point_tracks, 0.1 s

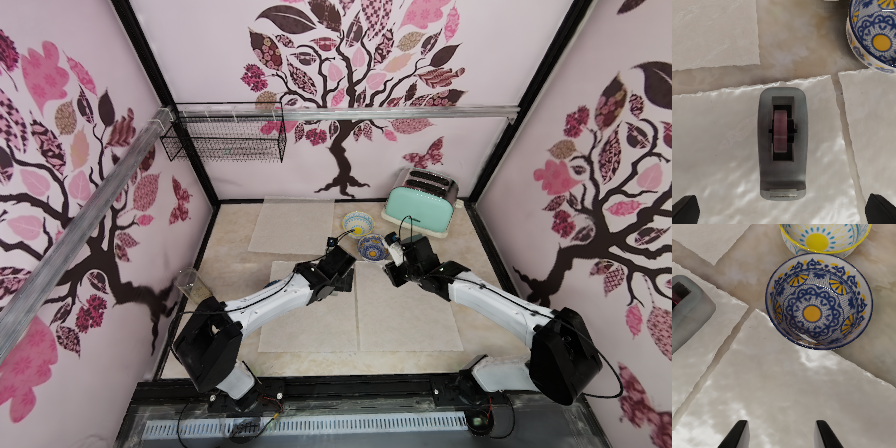R 175 136 862, -33 4 94, 86 -40 32, 37. L -16 158 854, 8 4 100, 99 12 -8, 93. Camera 880, 1 -65 -76
0: (413.6, 271.5, 0.749)
1: (383.7, 270.7, 0.853)
2: (398.0, 262.7, 0.872)
10: (326.6, 280.2, 0.735)
11: (348.9, 276.4, 0.850)
12: (313.4, 271.7, 0.859)

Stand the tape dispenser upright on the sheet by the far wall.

0: (414.5, 270.2, 0.744)
1: (383.1, 268.9, 0.845)
2: (397.3, 260.8, 0.865)
10: (326.8, 280.7, 0.734)
11: (348.5, 277.4, 0.849)
12: (313.0, 272.7, 0.858)
